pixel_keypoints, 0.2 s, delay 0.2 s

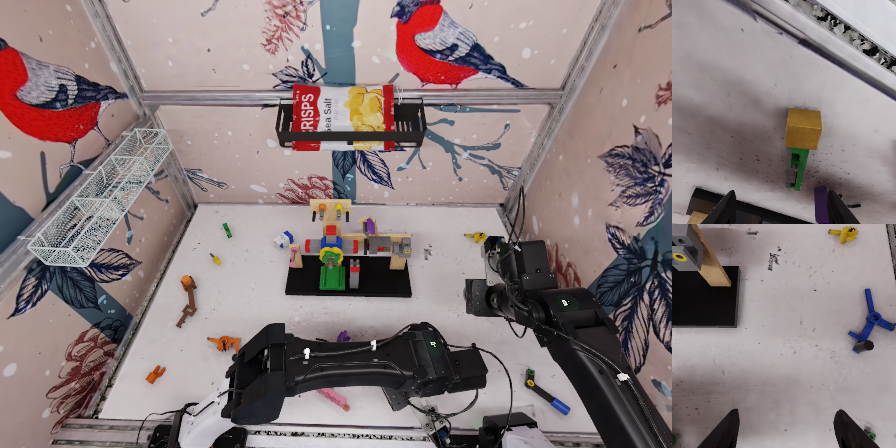R 304 147 668, 4 13 99, 100 1 -4, 59. L 138 334 675, -1 48 88, -89 40 -23, 56. Camera 802, -2 -70 -72

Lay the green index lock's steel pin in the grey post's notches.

R672614500623604500665605500 L574738521545756513573734515
